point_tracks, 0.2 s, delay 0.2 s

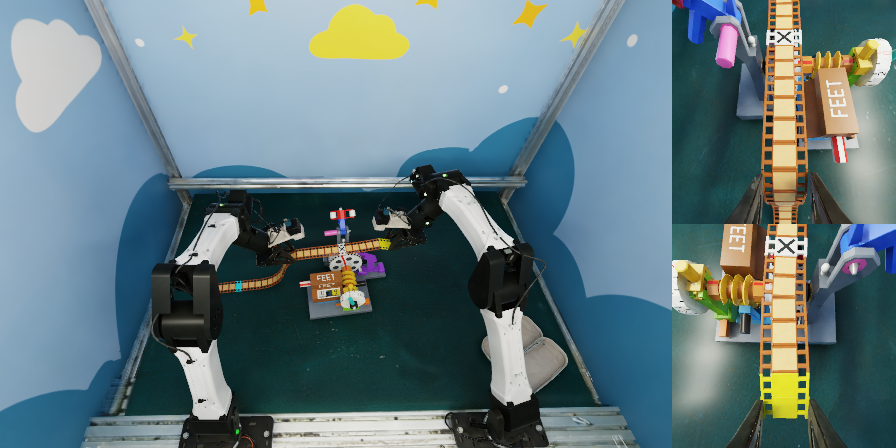R 151 50 934, -56 58 59, -17 -77 61, 34. L -122 82 910, 68 37 63, 14 79 -60, 34. Camera 906, 2 -63 -78
0: (421.8, 216.0, 0.863)
1: (393.6, 250.2, 0.917)
2: (388.3, 234.3, 0.950)
10: (253.3, 239.4, 0.833)
11: (291.2, 263.0, 0.893)
12: (290.1, 246.2, 0.926)

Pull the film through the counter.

0: (420.1, 216.2, 0.863)
1: (390.5, 245.0, 0.929)
2: (388.6, 239.1, 0.941)
10: (250.9, 238.5, 0.831)
11: (288.8, 256.8, 0.902)
12: (288.3, 250.5, 0.914)
